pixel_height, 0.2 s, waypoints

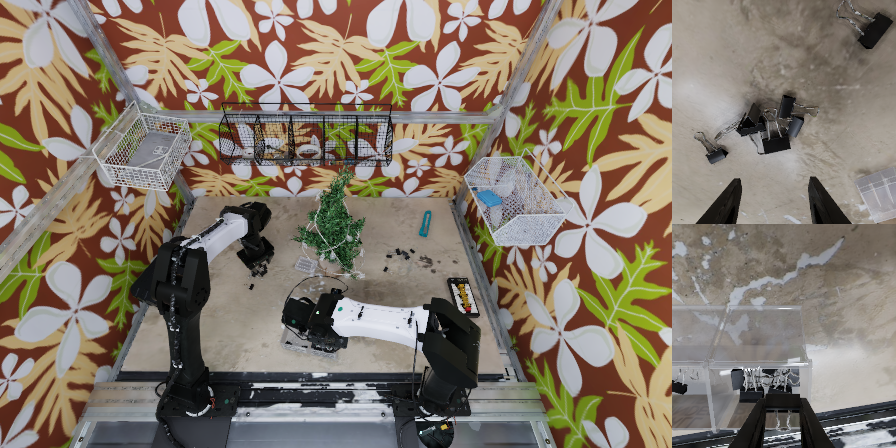R -11 809 263, 6 97 22, 98 -2 -19, 24. L -251 832 503, 0 100 -1, 75 0 66, 44. Camera 891, 0 77 64, 100 0 0

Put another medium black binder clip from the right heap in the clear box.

R323331098505499511489 L261265059500500500501
